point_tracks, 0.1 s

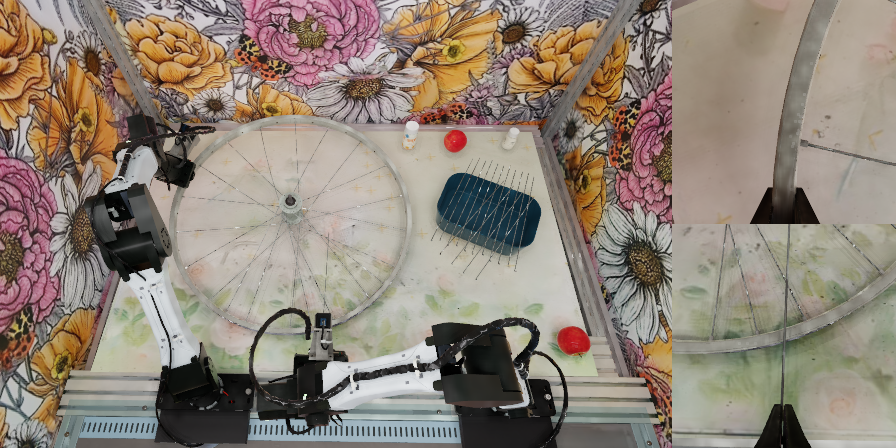R -30 266 848, -1 -14 99, 100 4 2, 3. L -386 -129 1074, 14 4 99, 93 34 -14, 13. Camera 928, -1 -51 -86
0: (320.2, 382.5, 0.730)
1: (316.1, 351.9, 0.848)
2: (327.1, 352.3, 0.849)
10: (163.6, 166.6, 0.955)
11: (194.5, 176.9, 1.072)
12: (183.5, 172.8, 1.076)

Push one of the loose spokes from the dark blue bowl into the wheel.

0: (322.1, 357.1, 0.758)
1: (318.8, 333.0, 0.877)
2: (328.1, 333.0, 0.878)
10: (163.7, 166.6, 0.955)
11: (193.7, 176.6, 1.072)
12: (184.3, 173.1, 1.076)
